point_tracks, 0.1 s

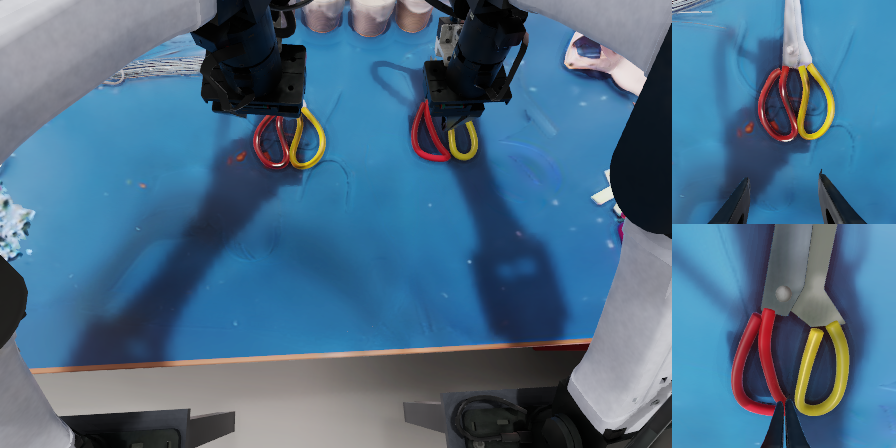R 159 -145 608, -3 38 93, 100 -6 6, 0. L -84 -137 512, -1 17 99, 100 5 0, 47. Camera 543, 3 -38 -93
0: (475.5, 61.1, 0.497)
1: (440.7, 123.0, 0.607)
2: (454.4, 122.3, 0.608)
10: (246.6, 54.1, 0.394)
11: (293.8, 111.7, 0.512)
12: (238.0, 108.7, 0.512)

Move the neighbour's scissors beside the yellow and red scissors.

10: (244.3, 50.7, 0.386)
11: (292.2, 108.3, 0.505)
12: (235.6, 105.0, 0.505)
